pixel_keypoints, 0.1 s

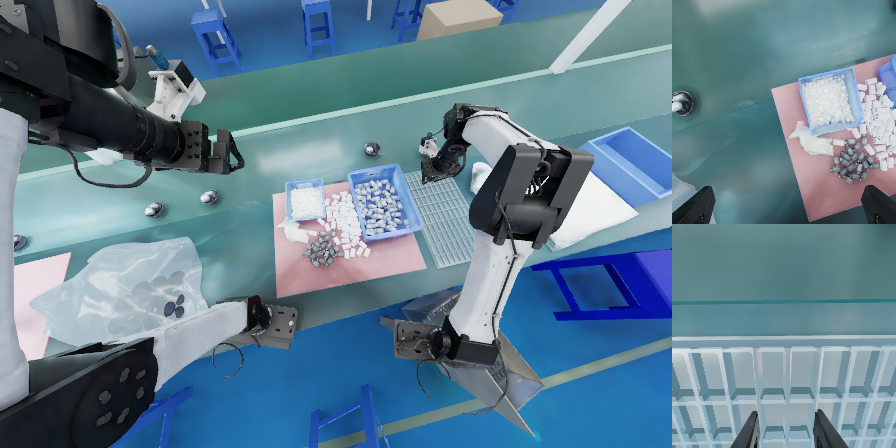R 322 -150 648, 4 33 94, 97 -22 3, 36. L -224 -116 347, 10 -5 99, 99 8 -10, 95. Camera 572, -5 -39 -92

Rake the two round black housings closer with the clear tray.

R610403502583441499601435501 L307366499
